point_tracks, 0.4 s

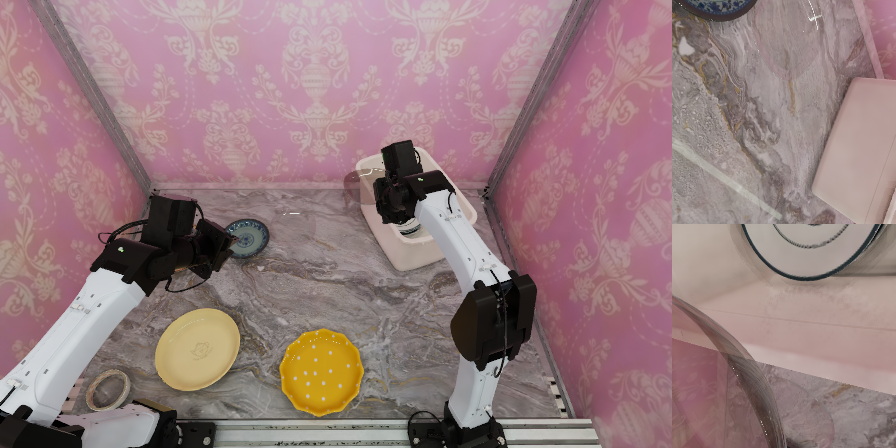R 113 -51 868, -15 4 99, 18 98 -1, 3. L -225 45 761, 33 -3 94, 44 -88 -19, 29. Camera 883, 0 -62 -78
0: (398.6, 197.4, 0.749)
1: (381.7, 198.2, 0.868)
2: (383.4, 207.6, 0.867)
10: (190.3, 250.9, 0.648)
11: (235.2, 234.9, 0.757)
12: (226.4, 254.9, 0.766)

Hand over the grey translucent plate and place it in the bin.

0: (408.8, 185.6, 0.771)
1: (397.7, 190.7, 0.891)
2: (398.5, 198.6, 0.889)
10: (156.5, 267.6, 0.645)
11: (192.3, 244.9, 0.761)
12: (186.2, 266.4, 0.767)
